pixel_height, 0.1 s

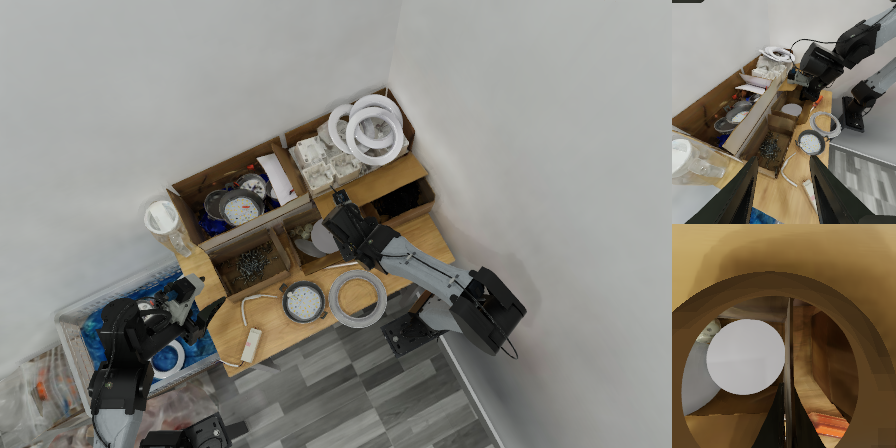R 34 1214 351, -11 89 43, 90 -9 42, 5. L -245 1014 178, 62 43 66, 73 -2 -68, 55. Camera 1278, -1 96 29, 100 1 0

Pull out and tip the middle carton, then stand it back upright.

R354232057499501501501 L210292265500500500501
